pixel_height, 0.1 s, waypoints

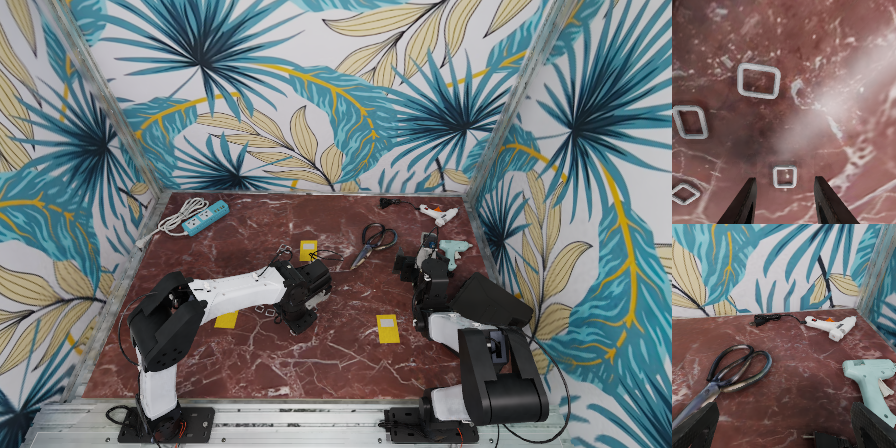R 245 749 512, 8 28 96, 100 2 -8, 92. L -82 852 347, 3 100 2, 69 -1 -73, 39. Camera 882, 2 77 63, 100 -2 0

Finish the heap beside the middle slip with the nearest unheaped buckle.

R417252133500500500500 L297325031499501502501
